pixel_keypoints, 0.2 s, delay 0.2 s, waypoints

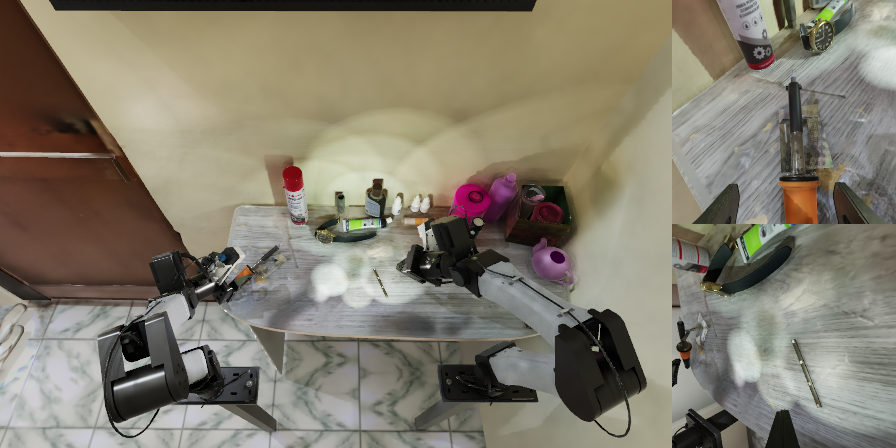R 155 103 945, -57 12 81, 77 41 48, 0. L -237 110 987, 60 -28 75, 65 72 -25, 63. Camera 949, -1 -53 -84

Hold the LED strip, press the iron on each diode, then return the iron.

R588569553548573542553578541 L365595500415584498399549497
